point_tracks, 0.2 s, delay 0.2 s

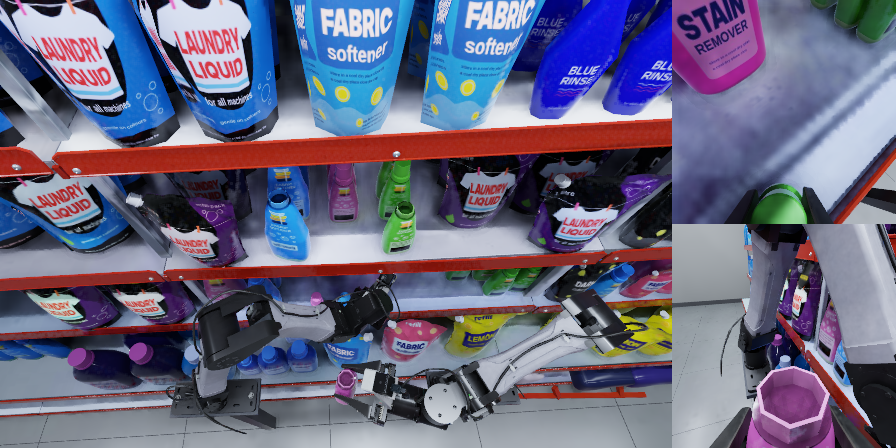R 16 300 690, -95 -19 23, 28 -83 49, 50. L 119 198 978, 47 -15 87, 79 51 -34, 30. Camera 969, -3 -54 -84
0: (407.6, 400.7, 0.662)
1: (339.4, 401.5, 0.673)
2: (349.3, 363.1, 0.707)
10: (362.3, 313.8, 0.873)
11: (388.1, 303.1, 0.969)
12: (372.6, 292.2, 0.986)

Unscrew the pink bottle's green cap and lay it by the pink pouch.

0: (407.6, 400.6, 0.662)
1: (342.4, 389.5, 0.683)
2: (346.5, 374.0, 0.697)
10: (362.7, 313.2, 0.894)
11: (384.5, 299.4, 0.993)
12: (378.5, 295.1, 1.000)
